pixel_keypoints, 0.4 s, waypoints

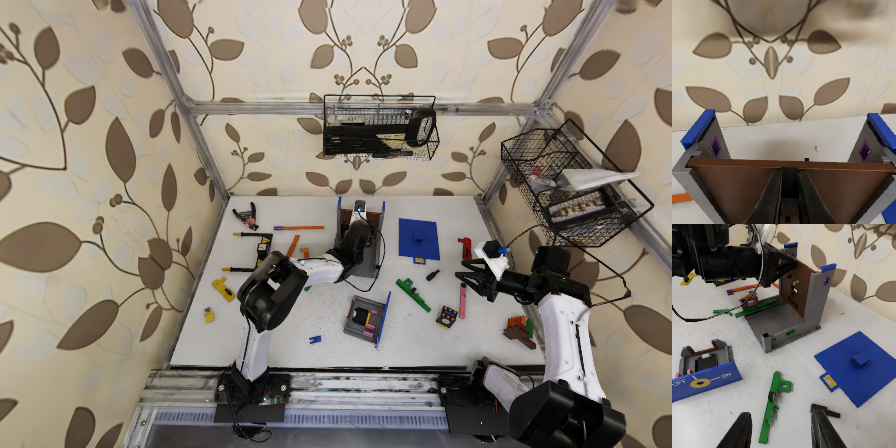R 337 120 734, -69 -17 70, 64 -60 49, 37. L 79 -26 924, 16 -64 76, 99 11 -11, 12. Camera 889, -1 -63 -78

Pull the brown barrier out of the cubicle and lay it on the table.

R678590500621581497632556502 L521514474529476473522476473
